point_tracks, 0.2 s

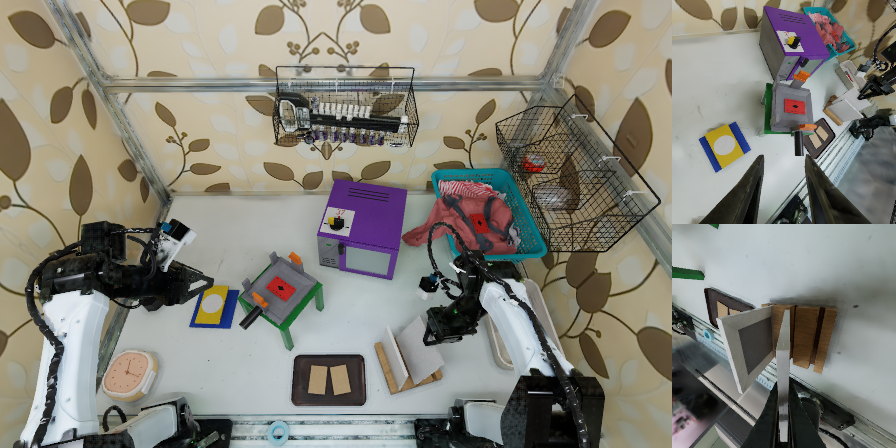R 208 259 786, -42 66 62, 87 8 49, 7. L -273 112 716, 62 10 78, 75 21 -62, 40. Camera 907, -1 -63 -78
0: (463.5, 312.7, 0.711)
1: (424.6, 340.2, 0.780)
2: (433.5, 339.2, 0.793)
10: (140.4, 280.6, 0.623)
11: (210.1, 283.6, 0.698)
12: (195.0, 274.5, 0.735)

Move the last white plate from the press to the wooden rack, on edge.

0: (464.2, 312.7, 0.711)
1: (426.4, 339.3, 0.783)
2: (433.0, 338.6, 0.792)
10: (140.3, 280.6, 0.623)
11: (210.1, 283.6, 0.698)
12: (195.0, 274.5, 0.735)
